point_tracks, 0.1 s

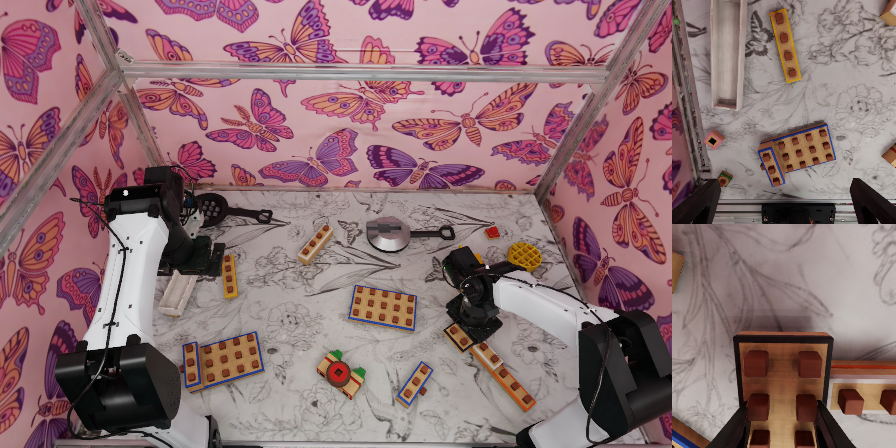R 302 237 883, 15 55 82, 56 64 -53, 45. L -280 93 765, -1 49 87, 100 2 1, 95. Camera 879, 1 -64 -77
0: (476.1, 308.9, 0.785)
1: (458.1, 317.3, 0.901)
2: (479.2, 339.5, 0.866)
10: (172.8, 243.9, 0.661)
11: (223.3, 271.6, 0.766)
12: (165.2, 270.6, 0.765)

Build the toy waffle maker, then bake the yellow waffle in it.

0: (474.8, 314.9, 0.793)
1: (459.4, 327.7, 0.903)
2: (475.7, 344.4, 0.875)
10: (172.9, 243.9, 0.661)
11: (223.4, 271.6, 0.766)
12: (165.2, 270.7, 0.765)
